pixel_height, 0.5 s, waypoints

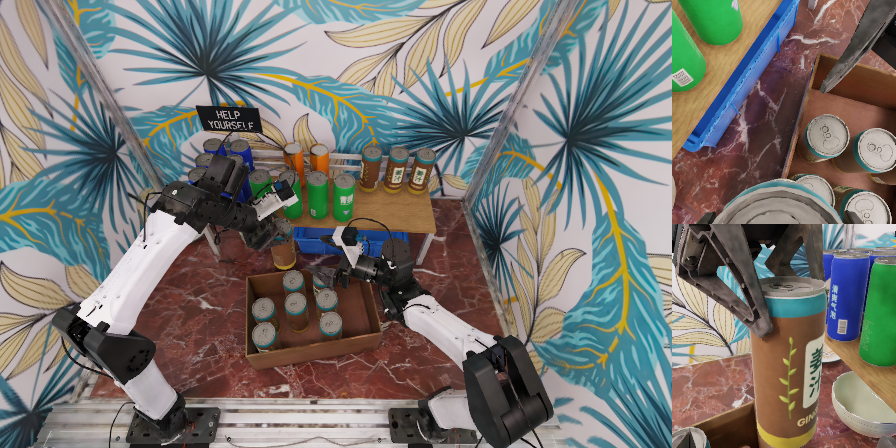R -29 619 410, -94 2 34, 34 1 94, 85. L -116 579 444, 61 74 28, 44 -2 -90, 56. Camera 896, 1 78 63, 100 -2 0

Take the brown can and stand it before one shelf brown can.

R303250269499500501501 L281231317501500500487
